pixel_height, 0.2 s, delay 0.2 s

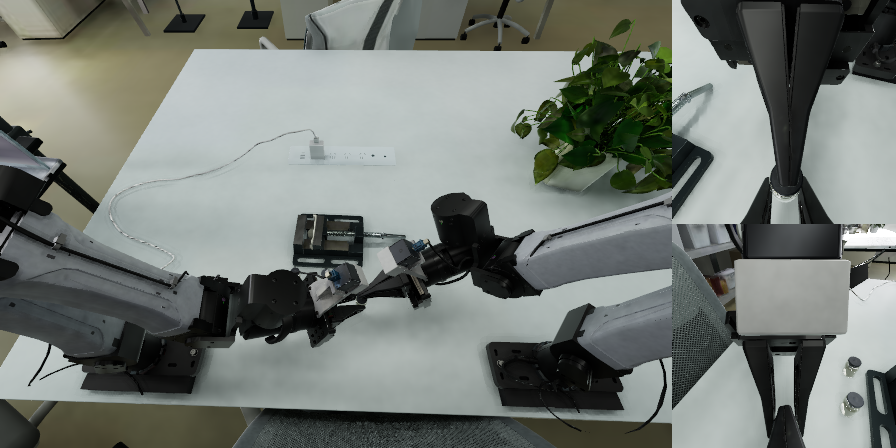R 43 462 170, -91 28 -30, -31 1 95, 0. L 27 495 165, 83 48 27, 32 -1 -95, 20. Camera 563, -1 83 56, 100 1 0

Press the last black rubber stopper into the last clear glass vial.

R396286105504502495500 L356303068500500500487
